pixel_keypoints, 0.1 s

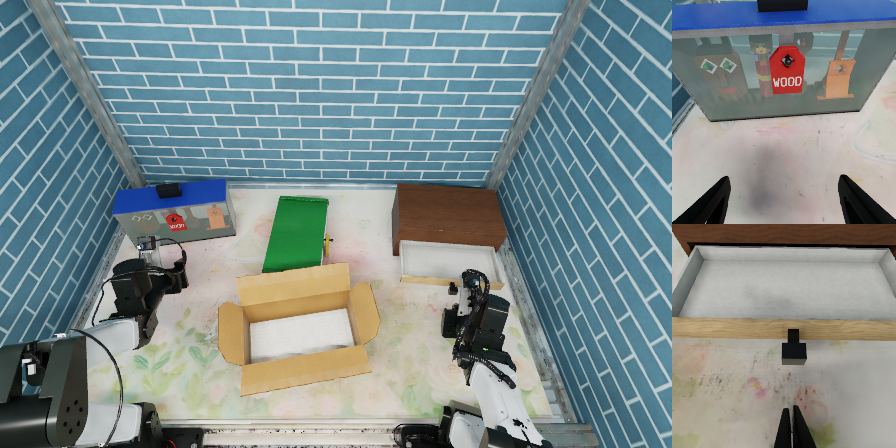R 287 202 885, 3 -21 98, 100 6 -2, 0. L -419 97 908, -12 -43 89, 99 -8 10, 75. Camera 875, 2 -64 -77

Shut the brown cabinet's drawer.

R636657505617617503625618502 L316602500353556500310561500
